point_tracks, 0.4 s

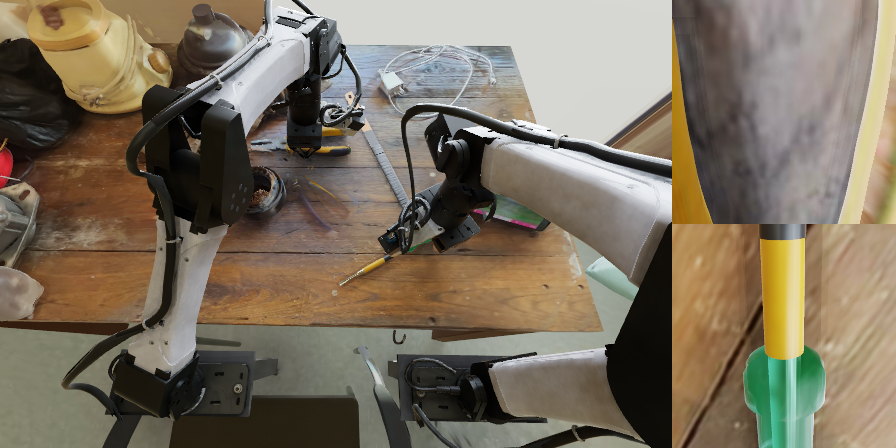R 171 20 567, -2 41 91, -47 -81 36, 48. L -65 -176 662, -7 34 94, 4 94 -34, 59. Camera 559, -1 -38 -92
0: (454.0, 203.9, 0.458)
1: (440.9, 250.5, 0.555)
2: (419.5, 220.0, 0.580)
10: (303.9, 100.9, 0.549)
11: (305.3, 157.3, 0.648)
12: (305.2, 125.6, 0.675)

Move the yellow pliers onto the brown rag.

0: (450.9, 211.1, 0.473)
1: (438.7, 255.0, 0.570)
2: (417.8, 225.1, 0.594)
10: (304.3, 102.4, 0.545)
11: (307.1, 162.5, 0.644)
12: (306.6, 120.5, 0.675)
